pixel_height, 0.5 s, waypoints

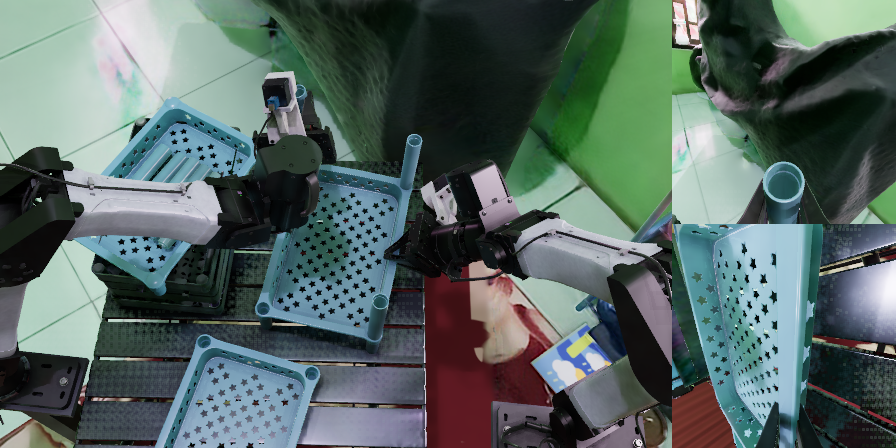R 91 922 440, -70 69 17, 67 72 -15, 11. L -44 764 601, 7 8 99, 98 -18 -6, 20. Camera 988, 0 88 47, 100 0 0

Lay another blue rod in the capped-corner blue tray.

R402271045491501491489 L265090266453517519480
